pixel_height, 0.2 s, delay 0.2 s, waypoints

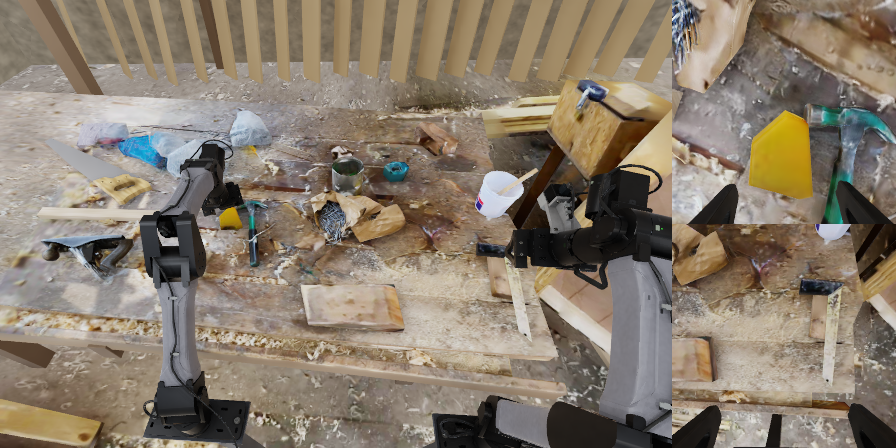R 396 526 357, 1 87 49, 100 1 -5, 92. L -324 776 681, -7 93 35, 92 -7 38, 71. Camera 852, 2 78 62, 100 -2 0

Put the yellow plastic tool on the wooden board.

R534253326 L225208075493499493501
